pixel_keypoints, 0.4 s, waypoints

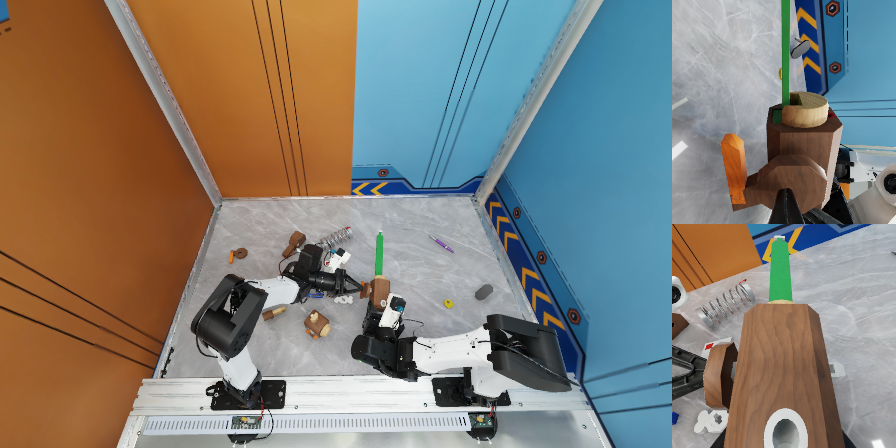R 129 248 831, -2 -53 85, 95 26 18, 53. L 71 197 850, 95 22 20, 28 -44 -85, 0. Camera 892, -2 -63 -78

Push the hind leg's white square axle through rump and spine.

R548675498536621503545624494 L491588504529597503527598503
